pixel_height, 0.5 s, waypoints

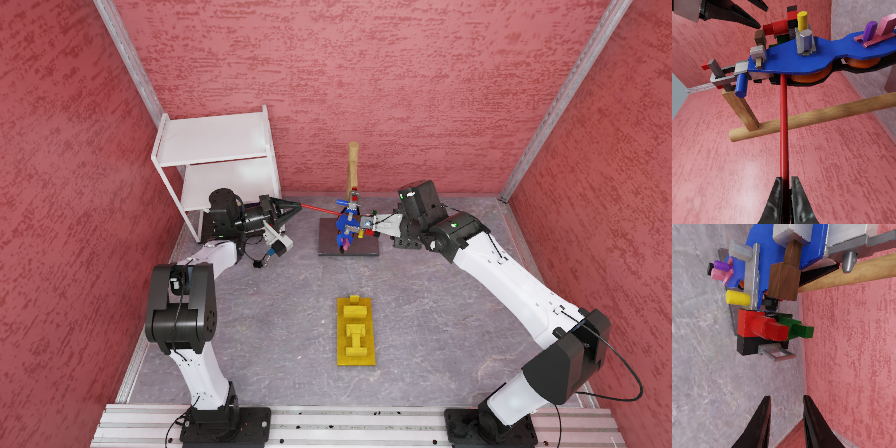R 153 624 515, -19 69 70, 9 -70 71, 24. L -98 633 573, 94 0 35, -8 97 23, 6. Camera 901, 1 77 63, 100 -1 0

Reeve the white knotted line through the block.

R396222277500500500499 L296207271502498501494
